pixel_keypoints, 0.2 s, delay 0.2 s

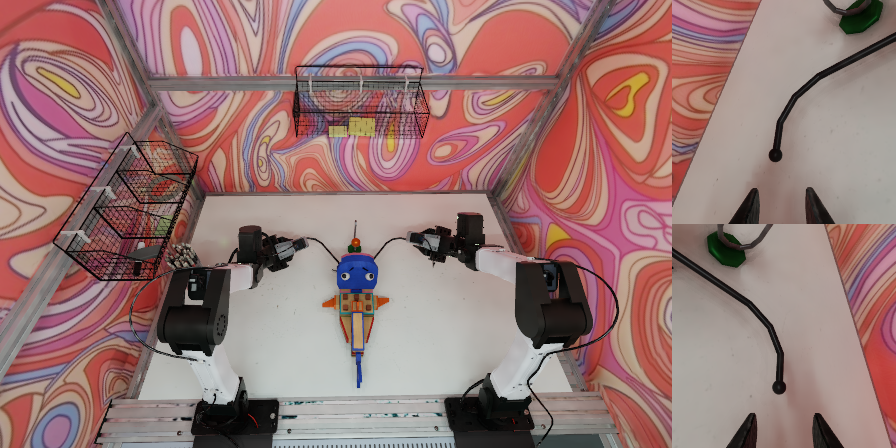R 258 51 984, -57 -10 81, 21 -98 3, 35. L -140 68 984, 50 -22 83, 37 93 3, 29. Camera 891, 0 -63 -78

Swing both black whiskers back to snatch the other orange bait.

R615534500580535500583514500 L429548497459543498452517497
